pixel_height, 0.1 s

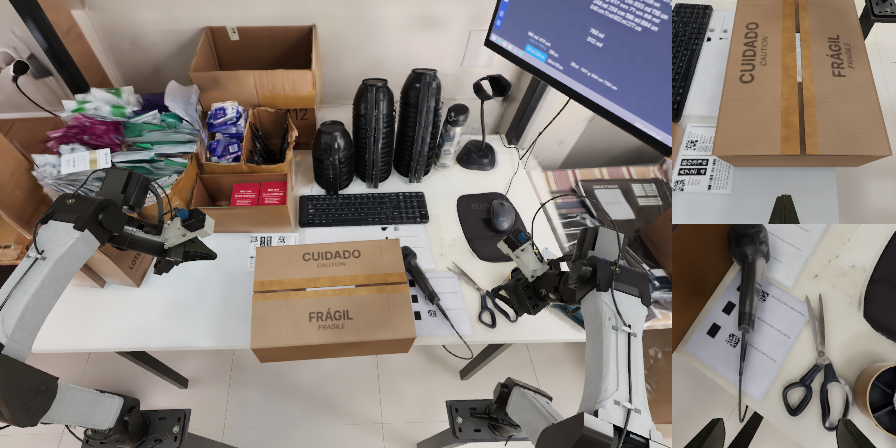R 341 723 330, -34 83 43, 82 5 56, 64. L -252 651 361, 76 65 4, 7 -2 -100, 0. Camera 911, -1 83 55, 100 1 0

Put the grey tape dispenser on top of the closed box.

R520289172506487507518 L210256259
